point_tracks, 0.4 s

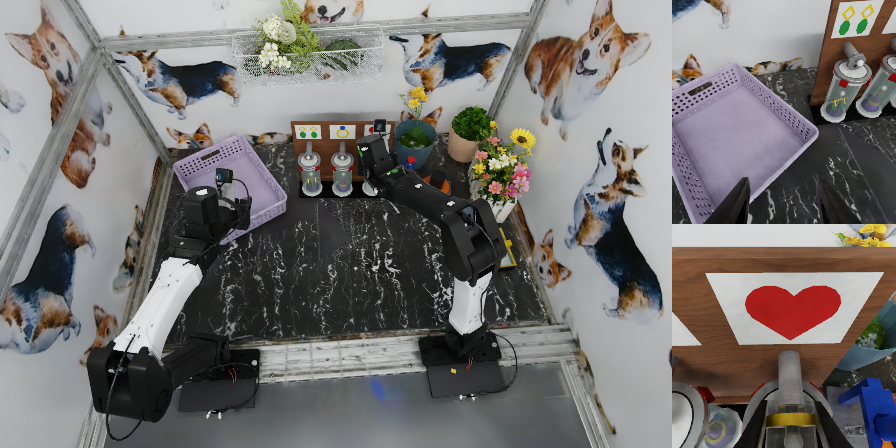R 115 -197 1040, 4 -47 88, 100 1 -4, 30. L -241 -62 910, 16 -49 85, 99 13 -11, 46. Camera 977, -2 -52 -85
0: (379.0, 169.3, 0.935)
1: (367.4, 155.0, 1.041)
2: (385.1, 155.1, 1.039)
10: (218.7, 222.7, 0.807)
11: (252.2, 200.8, 0.906)
12: (227.1, 197.6, 0.913)

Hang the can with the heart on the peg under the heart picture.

0: (379.2, 170.0, 0.937)
1: (369.9, 155.7, 1.043)
2: (383.3, 155.8, 1.041)
10: (218.7, 222.7, 0.807)
11: (252.5, 200.8, 0.906)
12: (226.9, 197.5, 0.913)
